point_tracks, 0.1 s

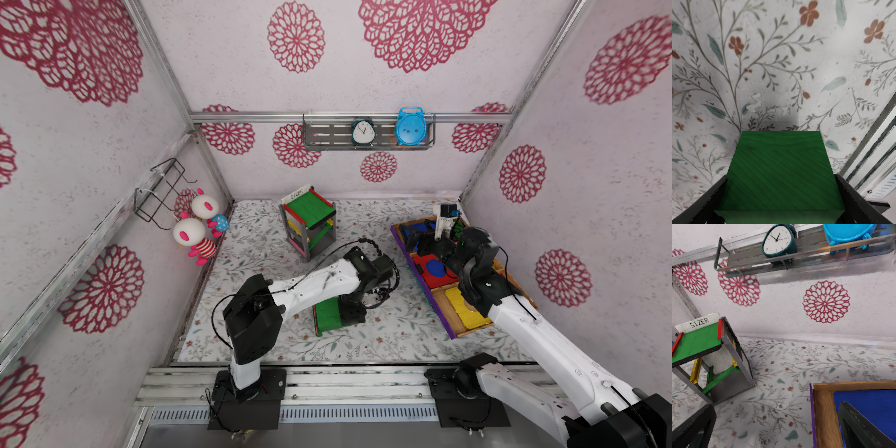R 230 5 656, -41 -55 73, 91 -15 39, 92. L 32 259 694, -12 64 76, 18 77 -62, 77. Camera 800, 0 -64 -77
0: (447.1, 252.2, 0.569)
1: (400.0, 228.7, 0.634)
2: (429.8, 222.7, 0.678)
10: (353.2, 292.6, 0.603)
11: (349.7, 325.1, 0.664)
12: (343.1, 293.5, 0.724)

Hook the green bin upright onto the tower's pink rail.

0: (447.1, 252.1, 0.569)
1: (400.0, 228.7, 0.634)
2: (429.9, 222.6, 0.678)
10: (341.9, 285.2, 0.606)
11: (344.1, 314.6, 0.674)
12: (336.8, 290.0, 0.723)
